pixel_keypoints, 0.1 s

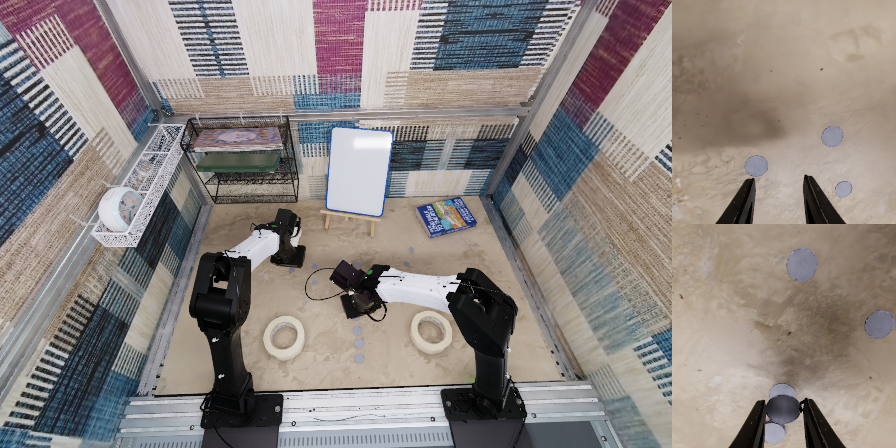R 60 257 909, -10 48 87, 94 -23 24, 24. L -136 128 1007, 14 40 91, 98 7 -19, 36. Camera 908, -2 -63 -78

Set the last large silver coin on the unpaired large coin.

R525614481512629488522624484 L446537502463557504445553502
